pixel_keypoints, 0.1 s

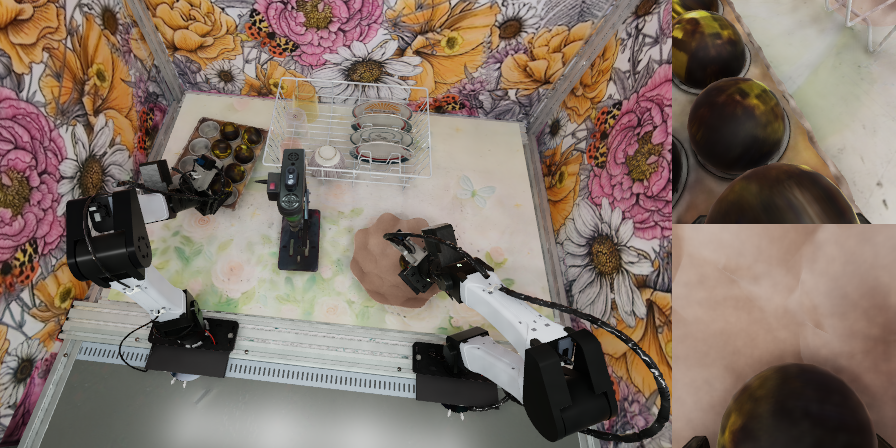R 197 106 921, -20 3 98, 70 -69 17, 69. L -312 -97 985, 51 -29 81, 76 59 -27, 57. Camera 895, 2 -46 -89

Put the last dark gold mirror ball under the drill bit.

R598565505562578503587537504 L350465506395463507379442506
